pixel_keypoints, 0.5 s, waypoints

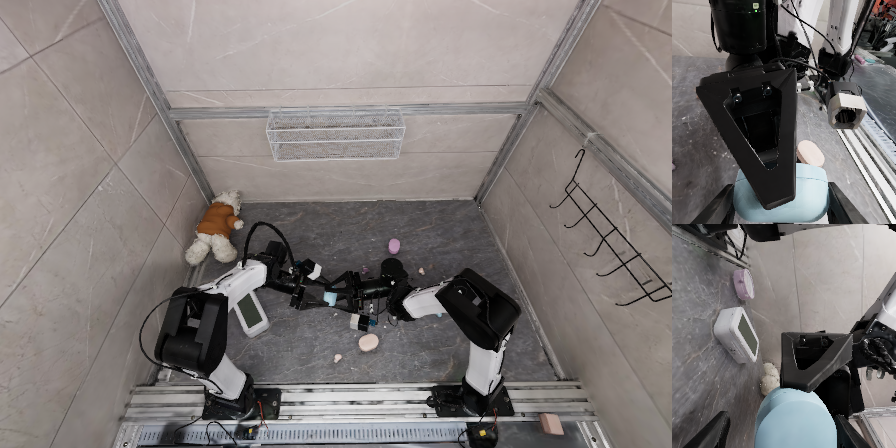R -15 204 771, -99 15 -6, -7 -75 -65, 69. L -29 197 764, 95 30 6, -17 68 -72, 59. Camera 875, -1 -63 -77

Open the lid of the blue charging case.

R536582454498613470489582463 L451581477488621507491591495
